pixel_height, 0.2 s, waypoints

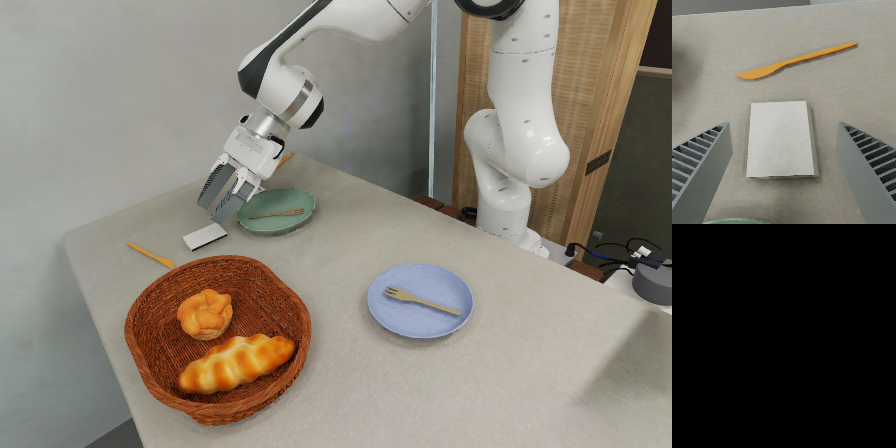R -337 450 776, -65 60 -46, -56 3 83, 85. Camera 514, -6 56 83, 99 11 0

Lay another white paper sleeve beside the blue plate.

R210216050500497505501
